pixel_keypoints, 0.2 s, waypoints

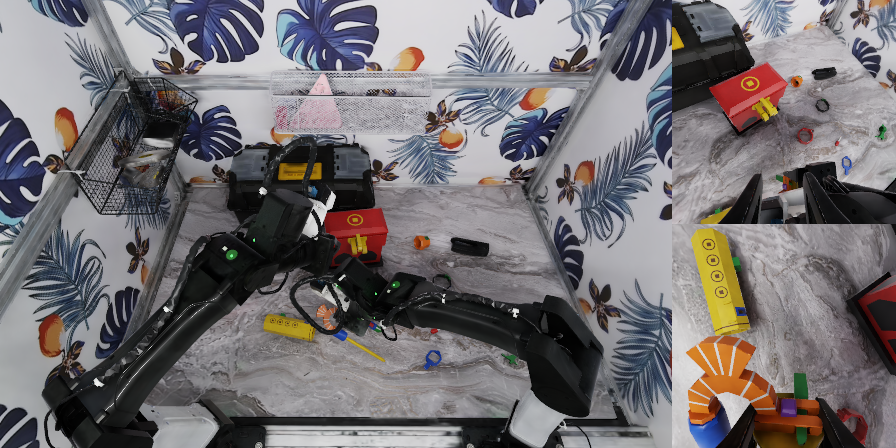R 23 193 844, -32 26 91, 46 -80 39, 41. L -15 38 705, 49 -6 87, 84 29 -45, 32. Camera 900, 0 -63 -78

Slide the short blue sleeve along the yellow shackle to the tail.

R525647509516661521518647502 L455542501505537500479524503
